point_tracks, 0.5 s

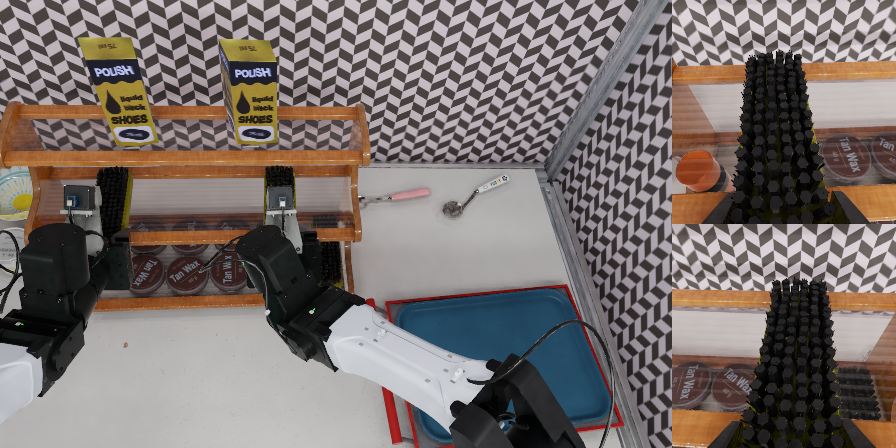R -84 14 848, -15 -49 86, 99 -6 14, 50. L -328 17 817, -7 -48 87, 100 2 9, 50. Camera 895, 9 -55 -83
0: (285.6, 279.8, 0.744)
1: (255.5, 235.3, 0.843)
2: (303.1, 232.1, 0.852)
10: (79.7, 283.8, 0.712)
11: (132.1, 236.2, 0.820)
12: (81.3, 235.5, 0.814)

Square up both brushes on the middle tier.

0: (289.2, 283.8, 0.744)
1: (248.4, 241.3, 0.840)
2: (311.5, 235.2, 0.855)
10: (80.5, 290.7, 0.712)
11: (143.3, 243.7, 0.821)
12: (75.8, 241.0, 0.814)
